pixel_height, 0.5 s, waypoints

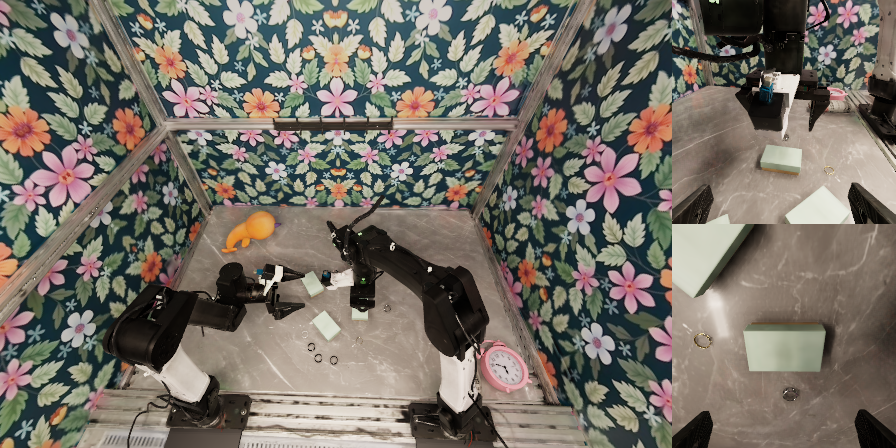R 58 747 390, 3 100 -2, 9 2 100, 92. L -120 697 378, 100 5 8, 8 -3 -100, 92. Camera 853, -2 74 67, 100 3 0

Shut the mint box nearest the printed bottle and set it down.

R363293114501500502501 L301290156500500500501
